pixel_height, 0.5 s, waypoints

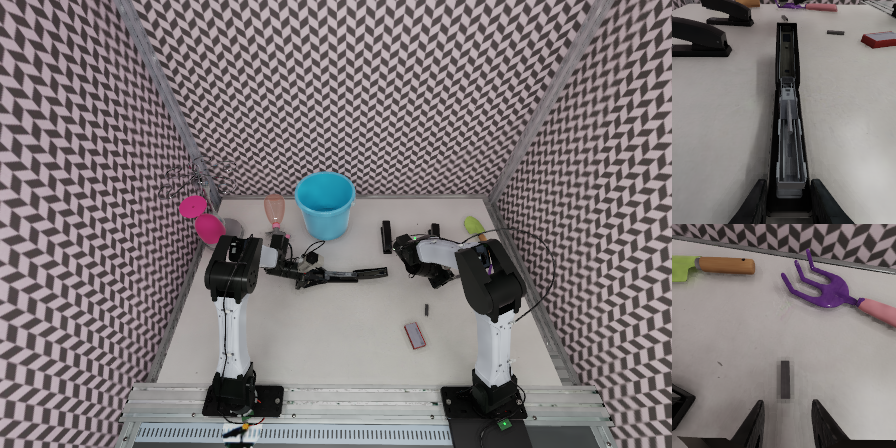R 358 837 476, 77 61 19, 25 -1 -97, 35. L -55 872 486, 92 38 -1, -1 -2 -100, 31. Camera 885, -1 77 64, 100 2 0

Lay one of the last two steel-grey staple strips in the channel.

R453276015500500500499 L324277013500500500488
